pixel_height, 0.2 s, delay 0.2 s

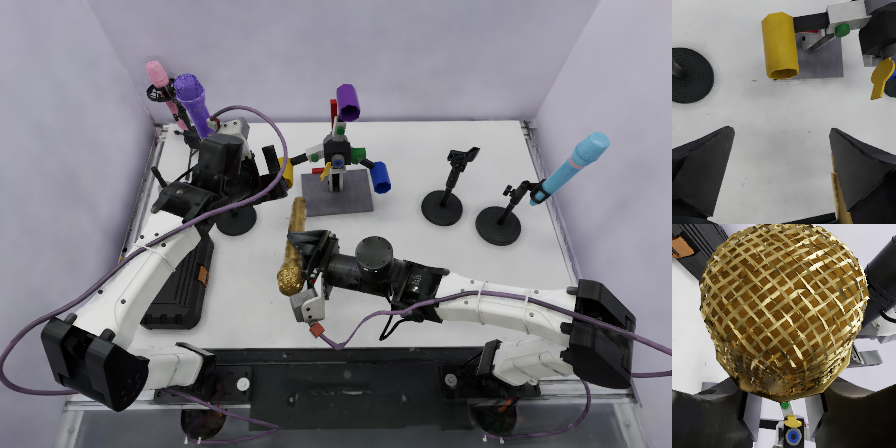R -87 668 352, -94 16 28, -8 -96 28, 34. L -157 685 495, 21 63 75, 95 -32 1, 89. Camera 948, -1 86 51, 100 1 0

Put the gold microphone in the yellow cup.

R287245234511490496466 L264189261499500500501
